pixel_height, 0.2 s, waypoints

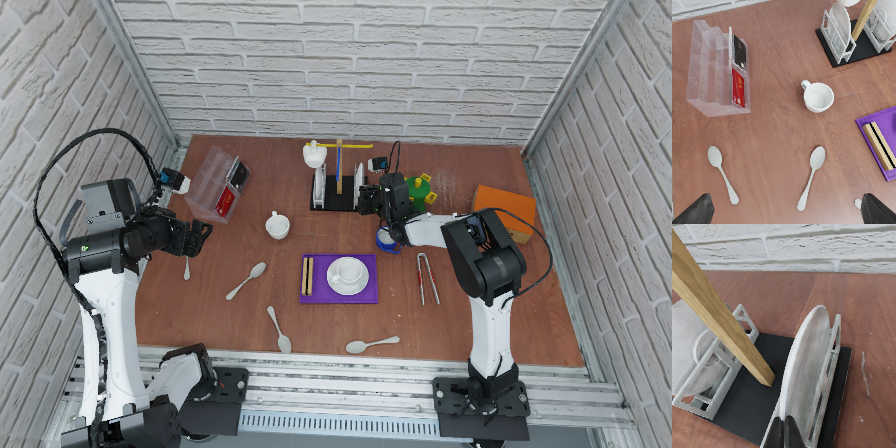R 68 836 647, -41 45 80, 91 24 33, 4. L -299 643 415, 24 70 67, 94 1 -34, 84. Camera 932, -1 84 54, 100 1 0

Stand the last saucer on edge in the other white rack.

R363189098501499501496 L189223290500500499501
